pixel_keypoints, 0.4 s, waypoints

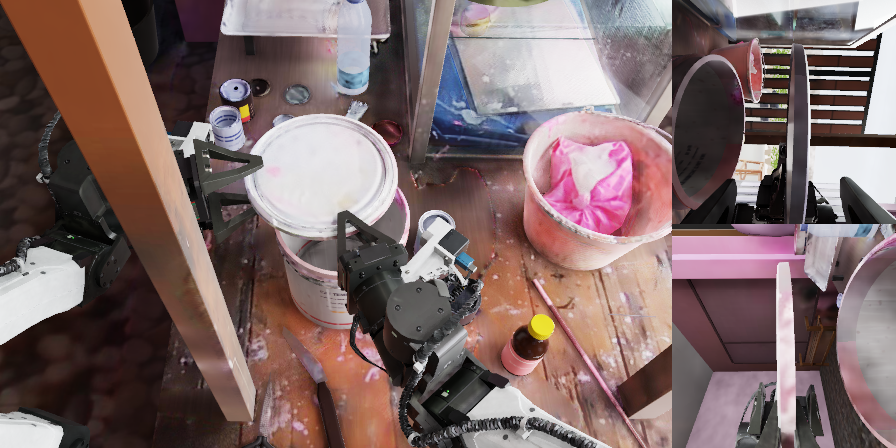R 12 -1 698, -36 -77 52, 1 55 83, 7. L -97 -48 731, 97 -20 15, 1 -58 -82, 72. Camera 865, 0 -54 -84

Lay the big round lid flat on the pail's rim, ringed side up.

R553630500511491504511505496 L318468491414399486423472494
